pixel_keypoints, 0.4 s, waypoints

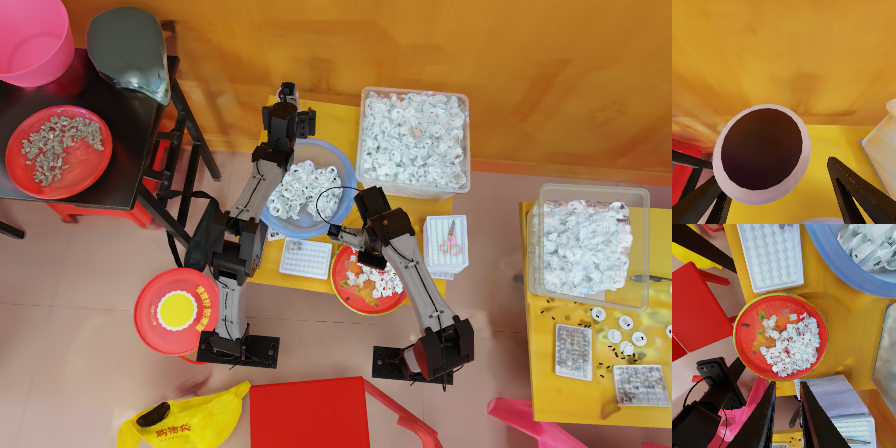R 85 70 1100, -8 27 96, 30 -91 28, 26. L -117 -308 1222, 7 -68 73, 100 9 -2, 91. Camera 1238, 1 -30 -96

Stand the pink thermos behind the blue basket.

R544526500532558499538528501 L449359513477328512434322511
